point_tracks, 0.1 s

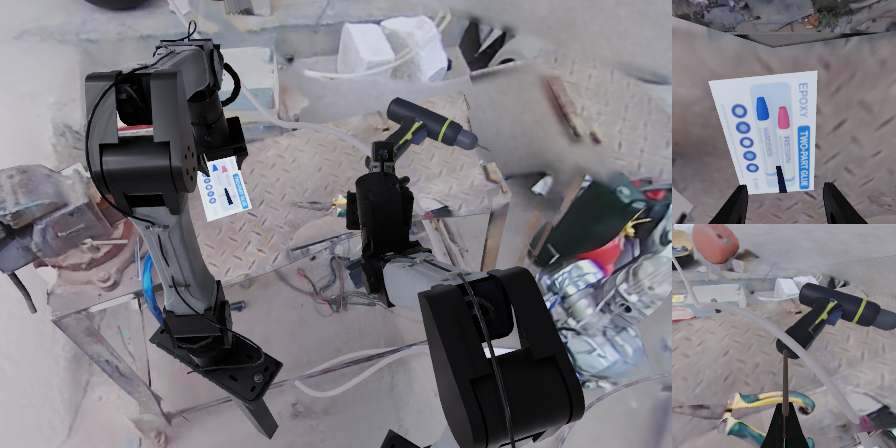R 69 -64 821, 3 -54 84, 100 2 -2, 3. L -211 -106 904, 0 52 85, 96 -25 15, 55. Camera 771, 0 -53 -85
0: (380.4, 224.6, 0.720)
1: (370.0, 185.9, 0.821)
2: (383.6, 186.1, 0.820)
10: (208.3, 122.1, 0.801)
11: (243.0, 162.7, 0.909)
12: (203.0, 171.9, 0.898)

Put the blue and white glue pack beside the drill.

0: (380.4, 224.6, 0.720)
1: (370.9, 186.0, 0.821)
2: (382.7, 186.2, 0.820)
10: (208.6, 126.6, 0.807)
11: (242.9, 167.5, 0.914)
12: (202.7, 177.2, 0.901)
